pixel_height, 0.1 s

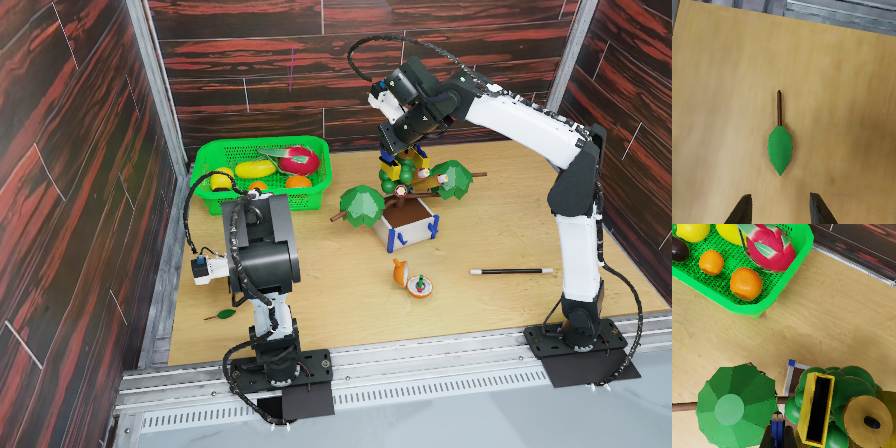R 106 548 834, -39 75 53, 81 0 59, 5. L -219 781 605, -43 89 -15, -32 0 95, 37. Camera 835, 0 68 73, 100 0 0

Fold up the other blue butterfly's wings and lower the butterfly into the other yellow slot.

R390133299506519504495 L235296054500500500501
